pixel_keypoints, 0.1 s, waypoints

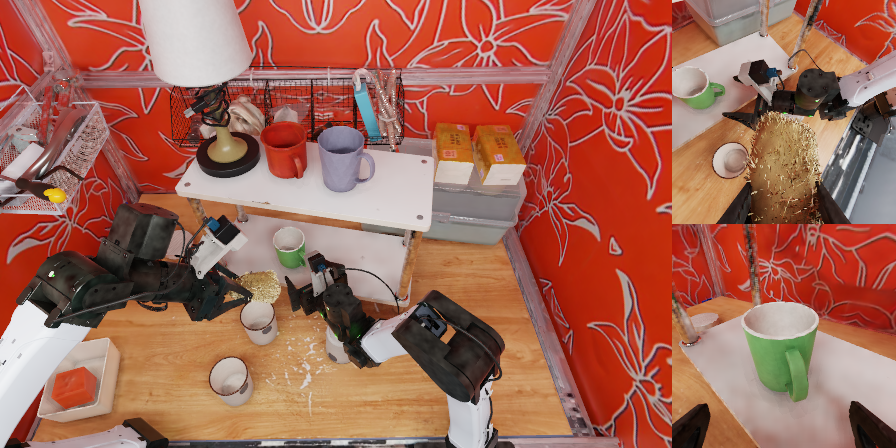R -68 112 900, -50 -54 67, 86 -39 33, 94. L -159 106 636, 67 19 72, 58 46 -67, 40. Camera 882, -1 -64 -76

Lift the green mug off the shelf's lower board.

R495621499447584497493551499 L334587498411609505398583494
